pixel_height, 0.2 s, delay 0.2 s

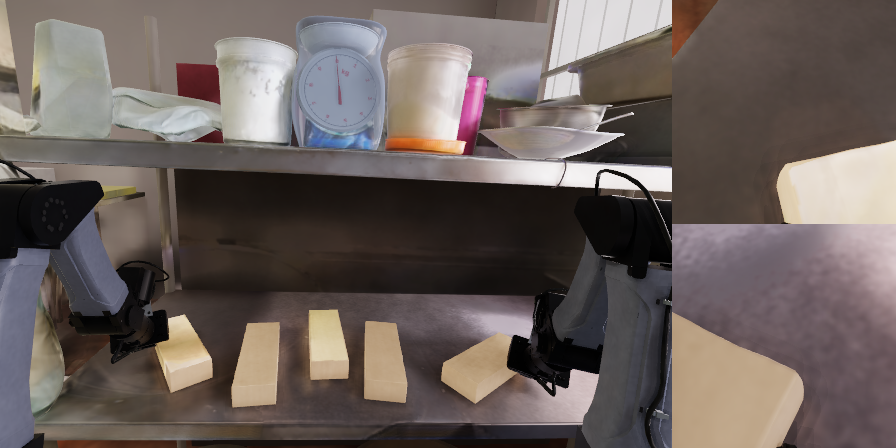R 432 423 615, 28 63 73, 89 12 -44, 0. L -411 416 663, -24 61 75, 91 -12 39, 0. Camera 441, 1 20 98, 100 -4 0

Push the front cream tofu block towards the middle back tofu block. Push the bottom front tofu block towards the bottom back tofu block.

R489345025504467502500 L180332025501531498500
